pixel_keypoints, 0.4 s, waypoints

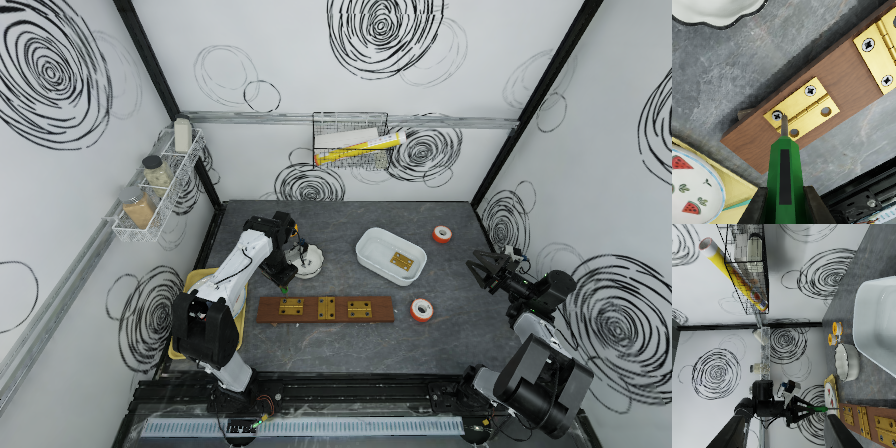R 388 98 774, -71 -55 44, -3 65 76, 49. L -160 173 820, 1 66 75, 79 46 -41, 21. Camera 900, 2 -64 -77

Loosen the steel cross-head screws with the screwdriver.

R680594500644541496632563504 L444553492450590497449581492
